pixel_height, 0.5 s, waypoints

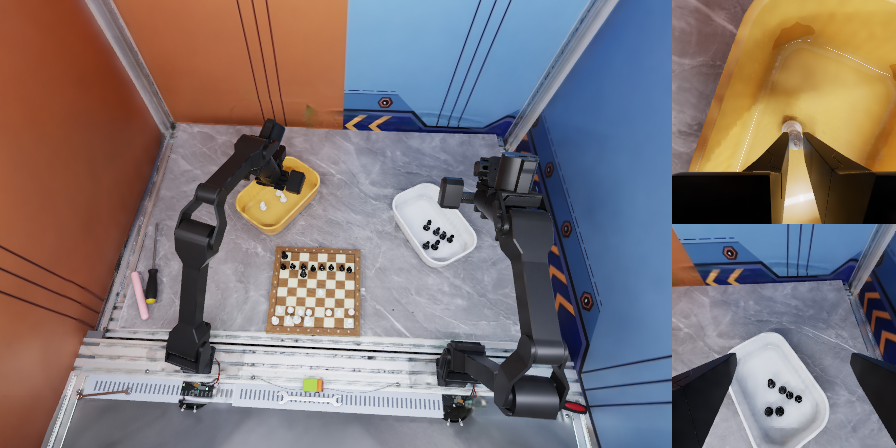R 318 654 445, 6 65 76, 100 1 -8, 86. L -164 885 606, 8 97 25, 96 0 -29, 9. Camera 940, 1 88 47, 100 -1 0

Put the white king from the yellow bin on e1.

R475187286 L278187149500521501495
